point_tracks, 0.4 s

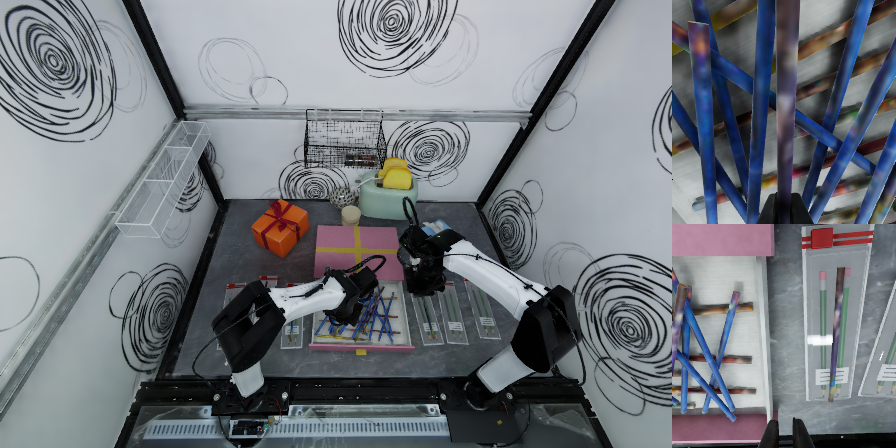R 241 208 815, -2 65 76, 100 2 0, 11. L 22 285 847, 2 54 84, 91 33 -24, 6. Camera 884, 2 -64 -77
0: (427.5, 272.7, 0.724)
1: (411.5, 293.4, 0.815)
2: (421.8, 293.6, 0.815)
10: (343.0, 304.6, 0.746)
11: (346.8, 317.7, 0.843)
12: (339.1, 314.2, 0.850)

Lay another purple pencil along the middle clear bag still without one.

0: (414.8, 270.6, 0.728)
1: (400.5, 291.4, 0.819)
2: (410.5, 291.8, 0.819)
10: (329.4, 274.5, 0.716)
11: (333.0, 294.3, 0.809)
12: (326.3, 293.7, 0.810)
